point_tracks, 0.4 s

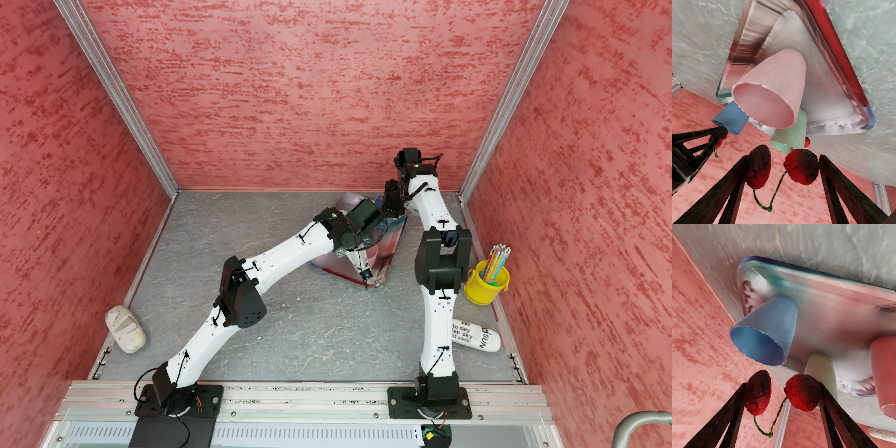R 161 -59 1014, -26 26 93, -24 92 -33, 72. L 47 48 913, 10 10 99, -90 43 5, 71. Camera 895, 1 -63 -77
0: (402.4, 192.6, 0.902)
1: (388.0, 193.3, 1.029)
2: (382.8, 218.6, 0.999)
10: (349.4, 238.5, 0.794)
11: (337.8, 247.1, 0.915)
12: (366.0, 233.8, 0.911)

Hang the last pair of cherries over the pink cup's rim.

0: (402.4, 192.5, 0.902)
1: (387.7, 194.6, 1.027)
2: (383.1, 216.9, 1.000)
10: (349.9, 239.5, 0.793)
11: (340.1, 247.2, 0.914)
12: (365.0, 235.6, 0.910)
